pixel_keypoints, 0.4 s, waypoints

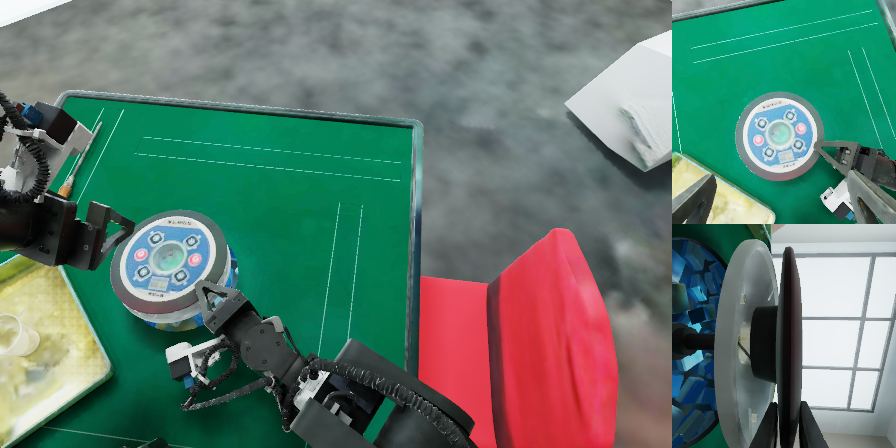R -211 105 639, -74 -57 36, -4 -50 -87, 15. L -289 -11 469, 21 -7 98, 94 31 -17, 94. Camera 698, 0 -47 -88

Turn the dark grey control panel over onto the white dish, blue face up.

R418671495370598483367592503 L150497500299510499216464501
